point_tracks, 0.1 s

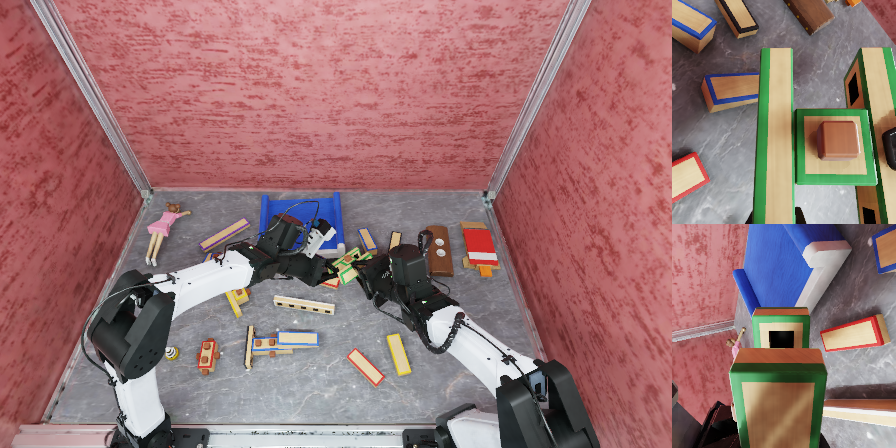R 51 108 860, -57 -19 80, 30 86 42, 31. L -7 117 891, 77 24 59, 56 19 -80, 15. Camera 893, 0 -64 -77
0: (393.3, 286.8, 0.764)
1: (354.9, 261.1, 0.849)
2: (360.9, 278.5, 0.871)
10: (291.5, 263.3, 0.820)
11: (337.0, 274.4, 0.877)
12: (329.0, 270.0, 0.906)

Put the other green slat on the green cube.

0: (392.4, 288.6, 0.770)
1: (356.4, 269.6, 0.863)
2: (358.8, 276.4, 0.871)
10: (295.9, 262.0, 0.802)
11: (342.6, 275.6, 0.852)
12: (338.8, 272.6, 0.870)
